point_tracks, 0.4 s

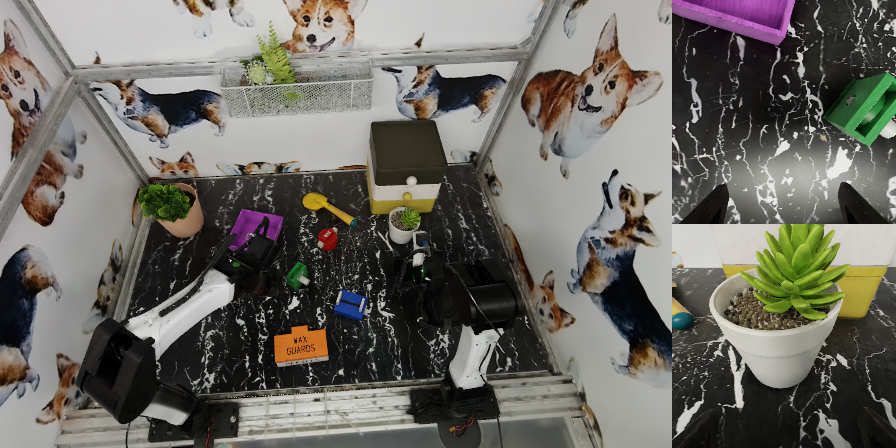R 219 77 1049, -14 -58 81, 99 -12 8, 93. L -190 159 935, 0 22 97, 100 -6 2, 76. Camera 954, -1 -56 -83
0: (424.9, 279.1, 0.952)
1: (392.1, 252.9, 1.045)
2: (429.9, 247.9, 1.054)
10: (252.8, 282.2, 0.818)
11: (281.4, 284.0, 0.935)
12: (244.5, 286.3, 0.934)

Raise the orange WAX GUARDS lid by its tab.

0: (423.7, 277.1, 0.951)
1: (390.3, 250.0, 1.039)
2: (428.1, 244.2, 1.049)
10: (274.3, 278.0, 0.804)
11: (298.7, 305.2, 0.891)
12: (264.9, 308.6, 0.887)
